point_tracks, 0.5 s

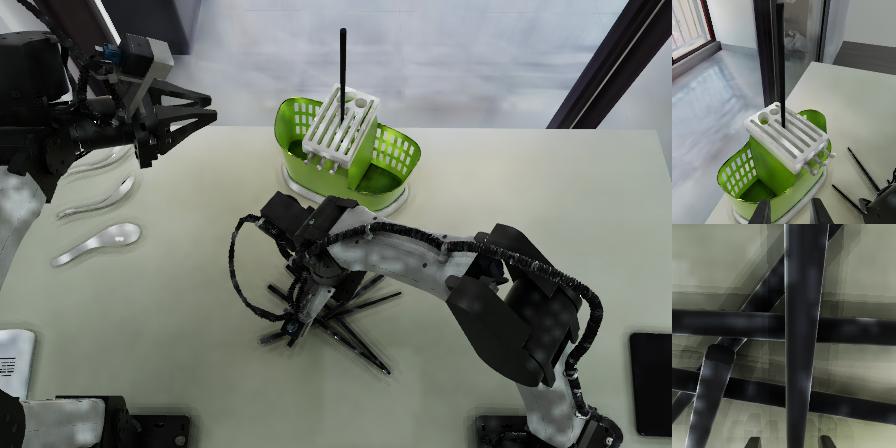R -8 96 856, 1 35 94, -86 -48 19, 28. L -161 -140 633, 89 -22 39, 37 85 -37, 20. Camera 840, 1 -41 -91
0: (329.0, 261.9, 0.744)
1: (343.5, 289.6, 0.852)
2: (318.5, 275.0, 0.861)
10: (98.4, 123.4, 0.586)
11: (208.7, 121.6, 0.625)
12: (199.5, 96.4, 0.640)

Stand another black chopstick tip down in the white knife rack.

0: (326.7, 262.7, 0.747)
1: (342.0, 290.1, 0.854)
2: (317.0, 275.6, 0.864)
10: (98.6, 123.4, 0.587)
11: (208.9, 121.9, 0.626)
12: (199.6, 96.2, 0.641)
